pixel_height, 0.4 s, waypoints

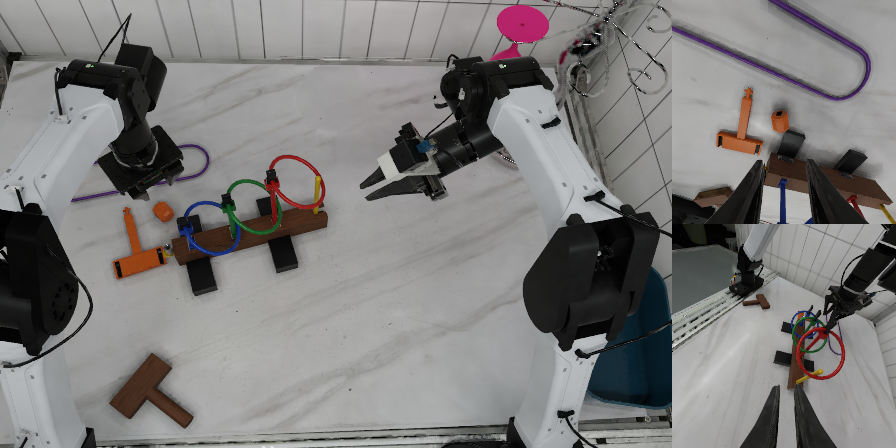R 89 632 350, -84 47 -28, -43 -23 87, 16. L -237 749 409, -2 100 3, 77 0 64, 39. Camera 849, 6 90 42, 100 -6 0

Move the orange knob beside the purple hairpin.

L157195076497496498501
